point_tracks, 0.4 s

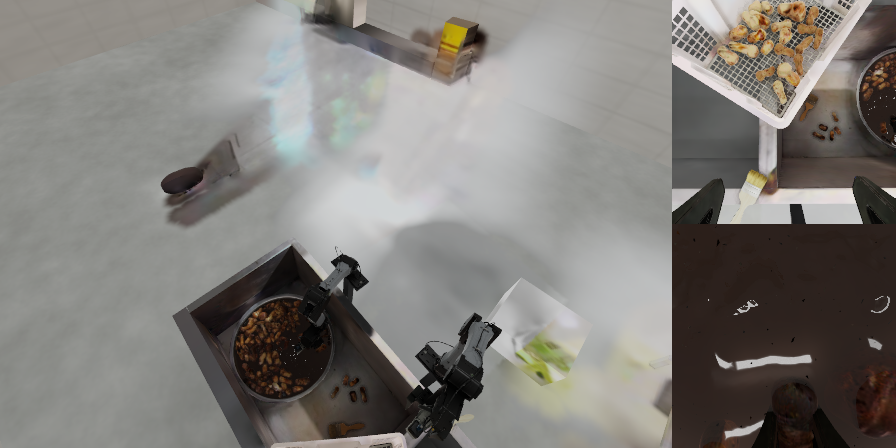R -138 644 1668, -26 73 64, -63 -62 46, 21. L 256 603 966, -39 76 53, -63 -63 45, 92. Camera 1447, 0 -60 -80
0: (314.9, 333.9, 1.592)
1: (312.4, 348.4, 1.659)
2: (307.8, 342.2, 1.678)
10: (441.1, 402.2, 0.903)
11: (405.8, 403.9, 0.991)
12: (433.2, 437.2, 0.941)

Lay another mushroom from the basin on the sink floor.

0: (315.6, 332.4, 1.543)
1: (312.7, 347.3, 1.610)
2: (308.3, 341.5, 1.627)
10: (441.1, 402.2, 0.903)
11: (405.8, 403.8, 0.991)
12: (433.2, 437.2, 0.940)
